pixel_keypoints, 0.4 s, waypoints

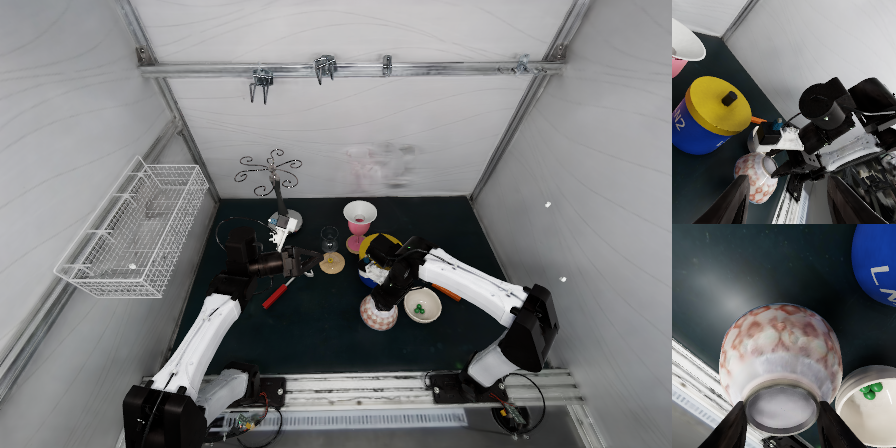R 140 224 783, -14 66 73, 71 -45 54, 50. L -51 84 698, 95 -12 27, 27 -1 -96, 55. Camera 888, 0 -64 -77

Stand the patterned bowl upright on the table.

R576556419537597387551594397 L430611420478590372482586359
